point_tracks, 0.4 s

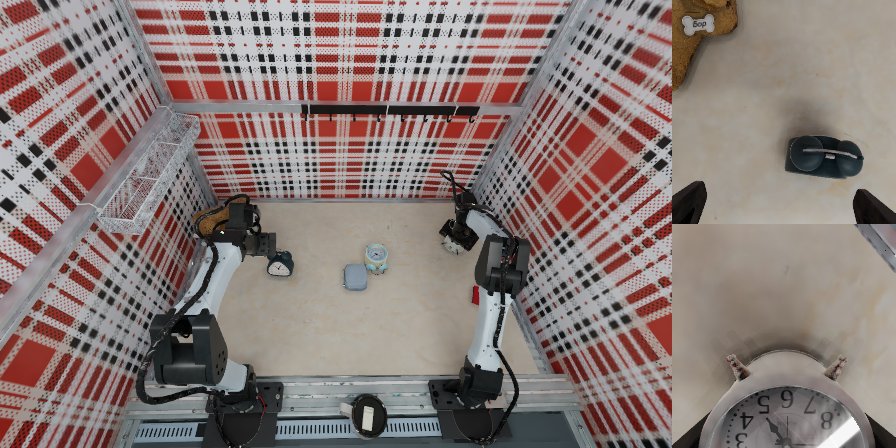R 470 67 1076, 22 42 88, 73 53 -44, 79. L -247 65 866, -3 10 99, 100 0 3, 91. Camera 888, 2 -64 -77
0: (461.6, 228.5, 0.970)
1: (444.6, 234.1, 1.097)
2: (467.8, 248.3, 1.054)
10: (246.5, 243.6, 0.747)
11: (275.5, 244.6, 0.867)
12: (240.0, 244.6, 0.864)

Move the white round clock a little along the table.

0: (463.2, 227.8, 0.955)
1: (451.2, 238.3, 1.071)
2: (464.5, 247.3, 1.042)
10: (246.5, 243.6, 0.747)
11: (275.7, 244.6, 0.867)
12: (239.8, 244.6, 0.864)
